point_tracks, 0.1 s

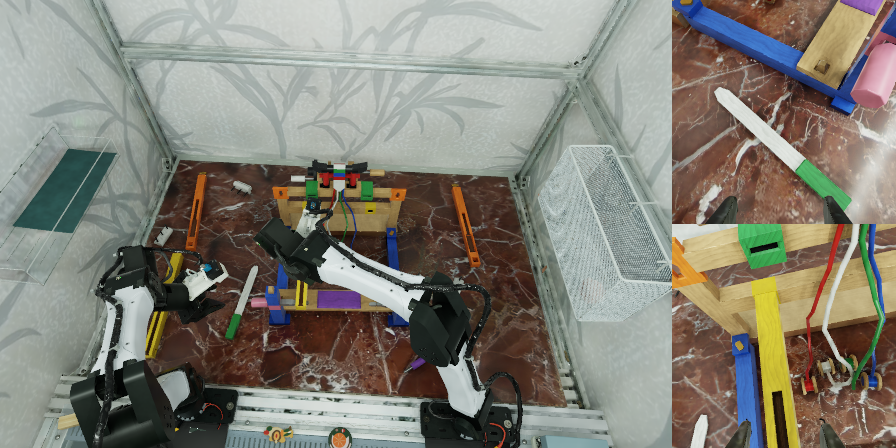R -68 38 934, 2 -21 98, 97 23 3, 37. L -280 169 919, 56 13 82, 50 73 -46, 48. Camera 967, 0 -57 -82
0: (302.0, 254.7, 0.817)
1: (295.6, 237.4, 0.933)
2: (319.2, 242.8, 0.935)
10: (169.5, 297.5, 0.821)
11: (221.3, 308.6, 0.904)
12: (210.7, 284.9, 0.935)

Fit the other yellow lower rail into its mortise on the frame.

0: (317.2, 253.9, 0.773)
1: (302.7, 244.6, 0.890)
2: (327.4, 251.7, 0.895)
10: (161.4, 308.6, 0.831)
11: (213.0, 310.3, 0.924)
12: (197.1, 290.6, 0.950)
